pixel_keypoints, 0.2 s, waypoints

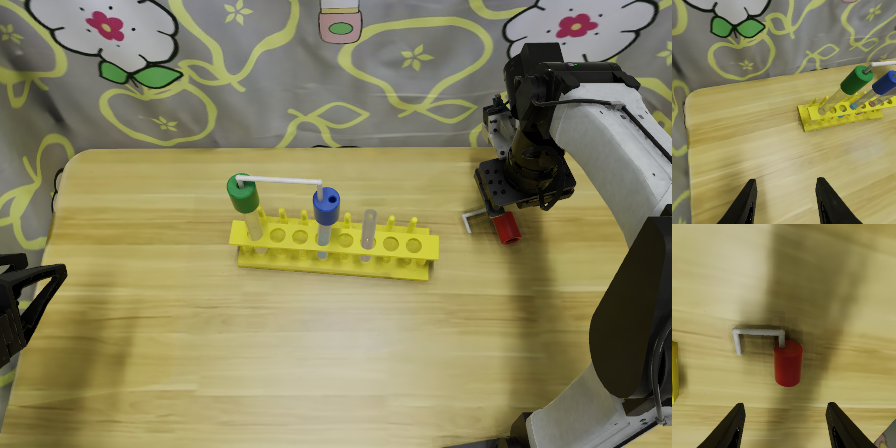R 249 -27 689, 13 40 91, 97 -24 -3, 61. L -282 44 458, 32 -40 86, 94 21 -25, 45. Camera 712, 0 -39 -92

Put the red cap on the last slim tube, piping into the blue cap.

R695407515648489507705468509 L102687500230582499172556501
